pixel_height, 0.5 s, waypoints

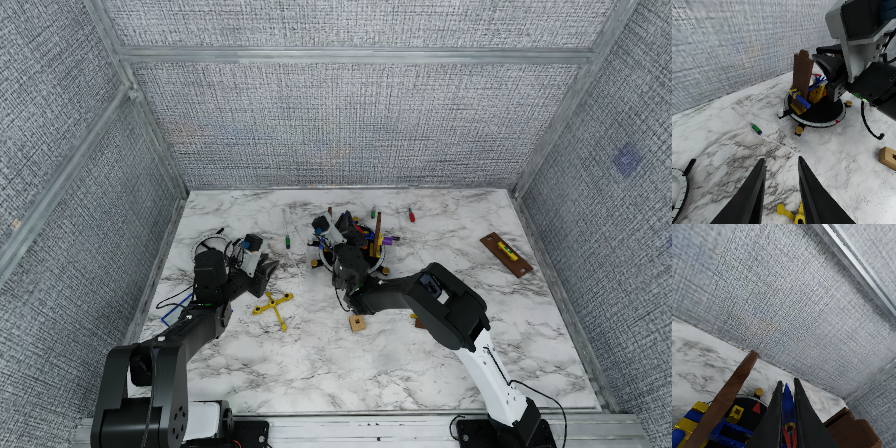R 26 714 605, 4 -12 99, 80 -59 -10, 11. L -165 746 485, 53 37 76, 82 0 -57, 34. Camera 885, 0 78 63, 100 0 0

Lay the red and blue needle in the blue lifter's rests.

R345218168501498499489 L270261140500499500501
